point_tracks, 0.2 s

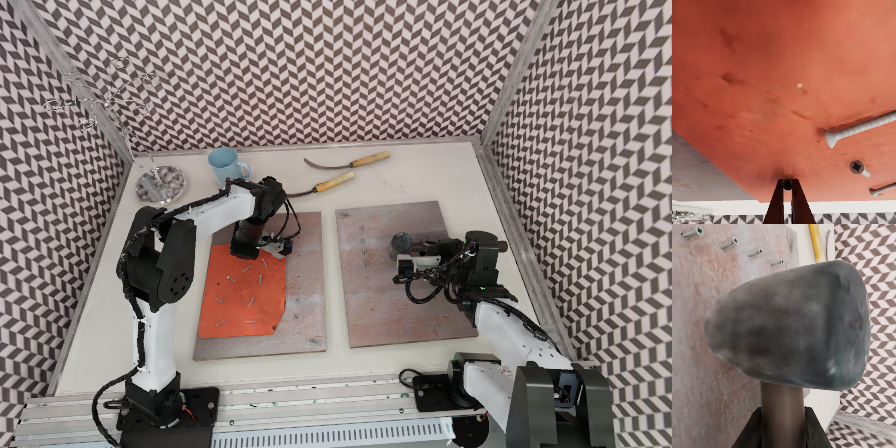R 211 56 843, -36 -34 87, 0 -93 -37, 24. L -247 75 922, -38 50 78, -2 83 -55, 5. Camera 847, -1 -54 -84
0: (457.4, 270.7, 0.739)
1: (423.5, 256.0, 0.851)
2: (425.2, 239.2, 0.835)
10: (250.0, 230.1, 0.829)
11: (240.5, 256.9, 0.916)
12: (242.1, 248.5, 0.929)

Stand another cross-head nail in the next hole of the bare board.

0: (457.4, 270.7, 0.739)
1: (424.0, 251.4, 0.847)
2: (424.7, 243.9, 0.839)
10: (250.2, 223.5, 0.808)
11: (243.8, 249.6, 0.901)
12: (244.4, 242.6, 0.911)
